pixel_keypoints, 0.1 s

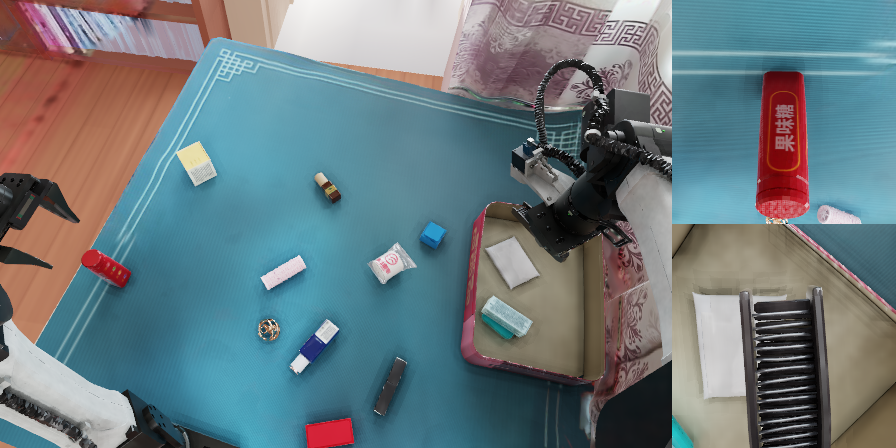R 307 16 642, 8 33 94, 89 -46 8, 25. L -384 22 615, 36 48 80, 28 -87 39, 67. Camera 699, 0 -42 -91

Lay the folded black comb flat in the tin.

R773490465723537475751527465 L139455498240483499204570496
